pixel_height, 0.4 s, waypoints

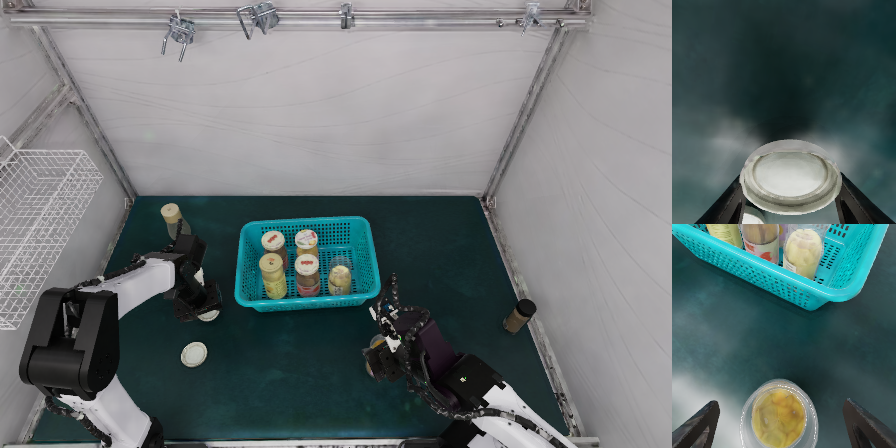R 106 759 327, -37 72 59, 84 -2 54, 87. L -310 854 445, 6 99 14, 94 -11 32, 58. Camera 895, 1 76 65, 100 -1 0

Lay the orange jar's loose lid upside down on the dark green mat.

R384346125497501500501 L209320021485494507485
